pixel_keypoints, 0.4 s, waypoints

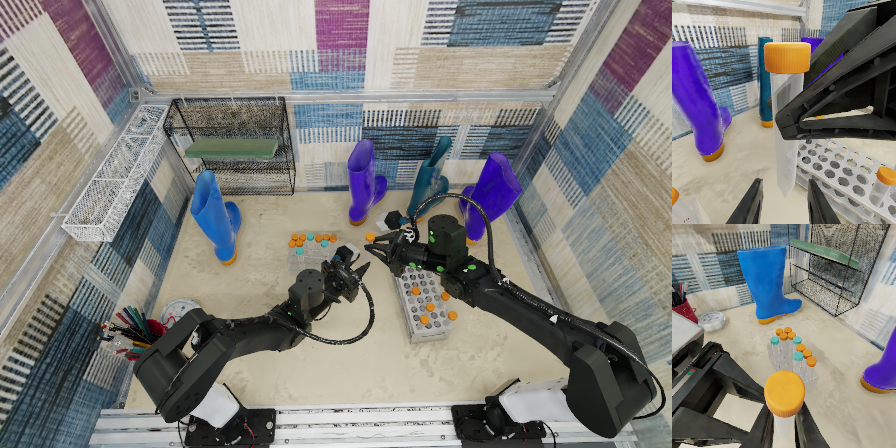R 84 50 780, -84 -16 52, 47 -69 55, 15. L 62 93 812, 70 -51 51, 72 54 -44, 30. Camera 889, -1 -62 -78

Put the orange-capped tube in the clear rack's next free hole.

R584546499533535503538524498 L488561371533543411514522418
